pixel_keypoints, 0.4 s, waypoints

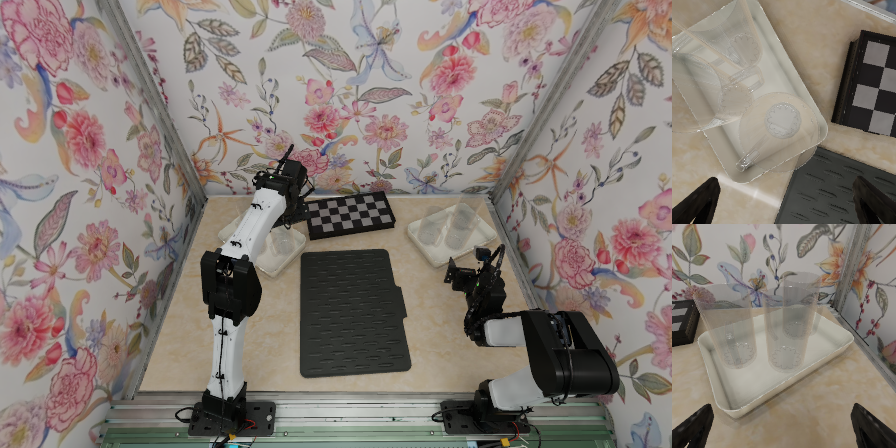R 388 113 924, 15 -59 80, 99 10 -11, 92. L -157 -7 941, -18 29 94, 91 -32 27, 92. Camera 901, 0 -64 -77

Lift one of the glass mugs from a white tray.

R639601462603552458639560488 L447488582462498572430514574
